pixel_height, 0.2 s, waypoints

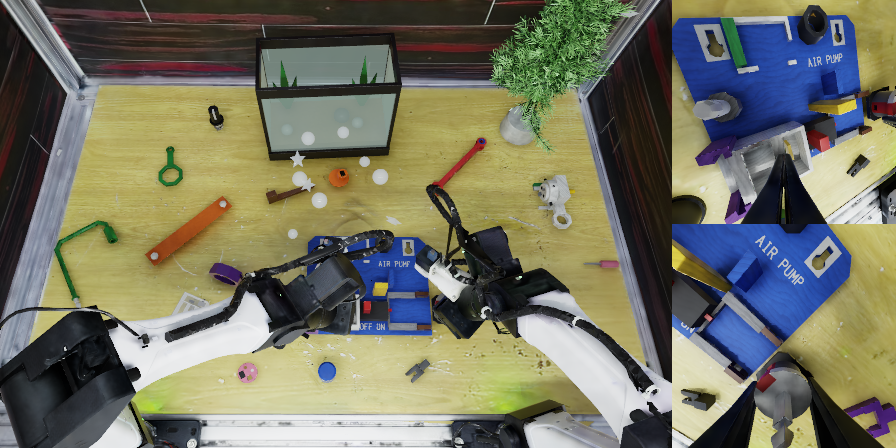R 209 815 216, -19 96 20, 71 -1 71, 51. L 16 809 210, 37 89 26, 92 -30 -26, 0. Camera 857, 1 91 42, 100 -1 0

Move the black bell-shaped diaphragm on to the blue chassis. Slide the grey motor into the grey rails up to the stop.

R442308039499502501489 L331317025493500507500
